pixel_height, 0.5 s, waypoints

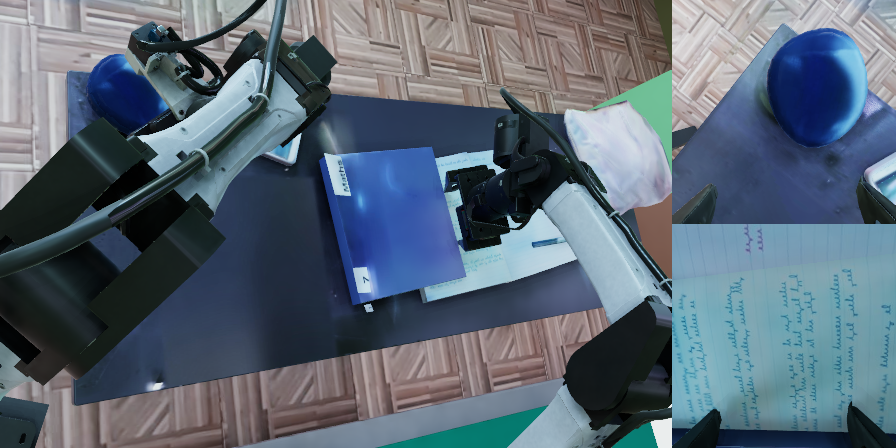R 621 690 293, 27 96 9, 26 2 -97, 80. L 137 644 304, -27 93 26, 67 -1 74, 91. Camera 726, 47 83 29, 87 -50 0

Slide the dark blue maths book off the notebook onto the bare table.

R456216036500500500500 L165133082500500500501
